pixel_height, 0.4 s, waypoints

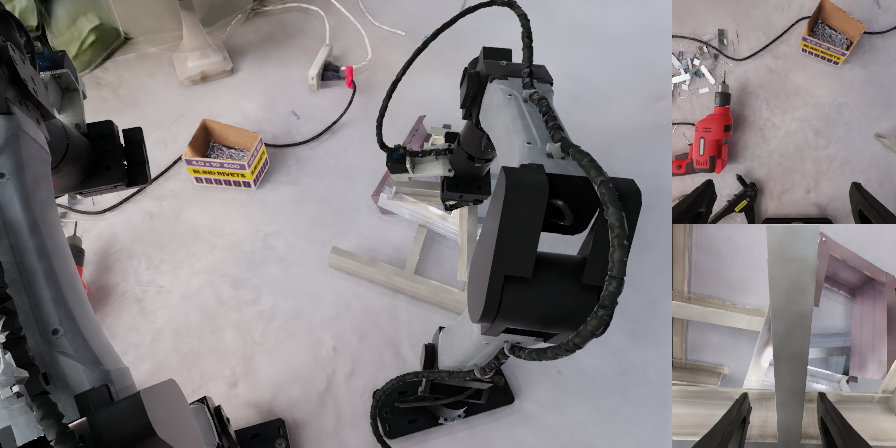R 182 571 455, -5 98 19, 9 -19 98, 50. L -267 399 334, -11 88 46, 97 -1 24, 93. Camera 712, 0 82 57, 100 0 0

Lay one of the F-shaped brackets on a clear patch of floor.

R447195128500501500499
